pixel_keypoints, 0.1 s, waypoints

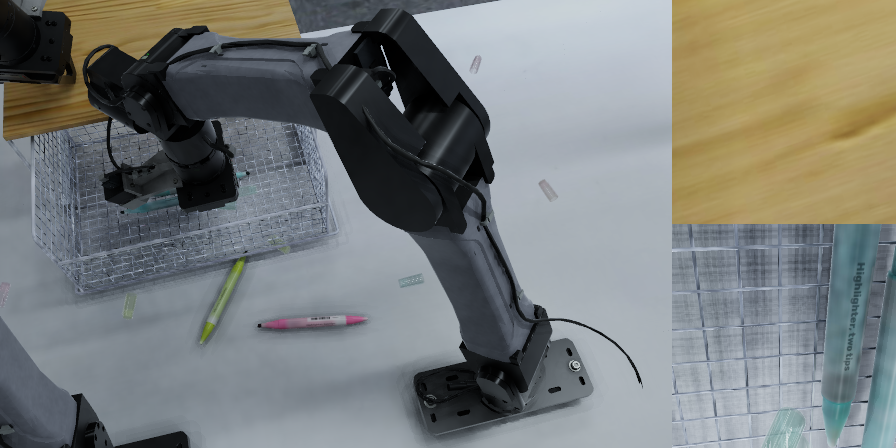R -155 -40 751, 0 34 94, -26 -91 33, 12. L -328 -177 683, 2 14 99, 100 6 -3, 27. Camera 703, 0 -50 -87

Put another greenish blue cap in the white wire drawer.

R353384526374455527372434521 L164211516246285513203283513
